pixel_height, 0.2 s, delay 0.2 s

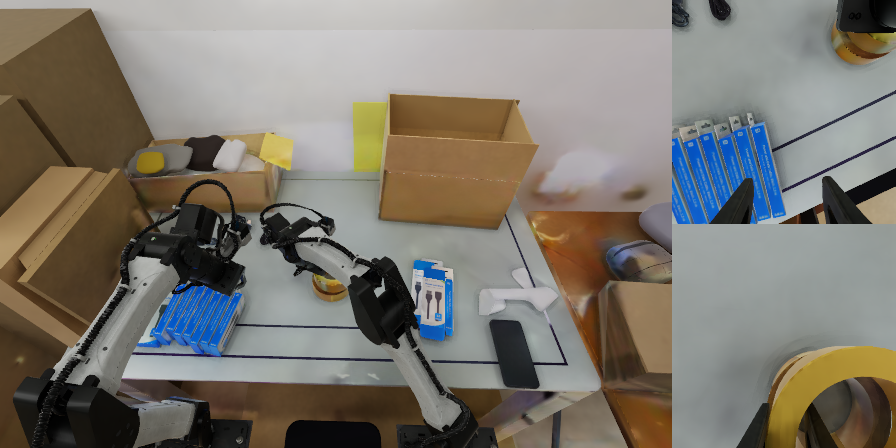R -51 777 551, 27 85 44, 88 -3 -48, 24. L -241 654 419, 19 91 36, 89 0 -46, 46. Camera 850, -1 75 66, 100 1 0

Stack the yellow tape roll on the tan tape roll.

R320264061501500502476 L234278196500500500501
